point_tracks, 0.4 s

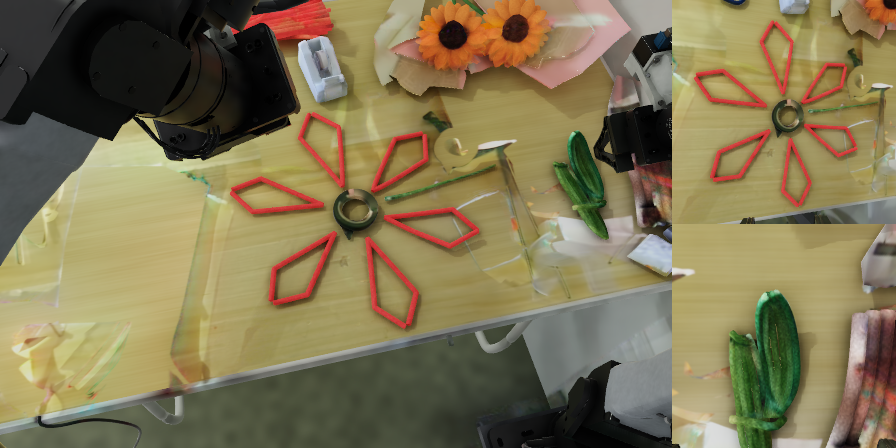R 381 -102 719, -8 6 99, 97 -20 10, 85. L -68 -96 476, 17 -5 98, 92 -34 -18, 27. Camera 703, 3 -46 -89
0: (701.0, 121.8, 0.600)
1: (594.4, 152.2, 0.714)
2: (670.1, 136.8, 0.724)
10: (196.8, 84.6, 0.358)
11: (280.8, 100.9, 0.472)
12: (230.8, 121.7, 0.480)

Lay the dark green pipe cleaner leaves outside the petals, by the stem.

0: (652.3, 147.6, 0.671)
1: (560.4, 179.7, 0.781)
2: (627.4, 163.0, 0.797)
10: (197.0, 84.6, 0.358)
11: (281.0, 100.9, 0.472)
12: (230.4, 122.0, 0.481)
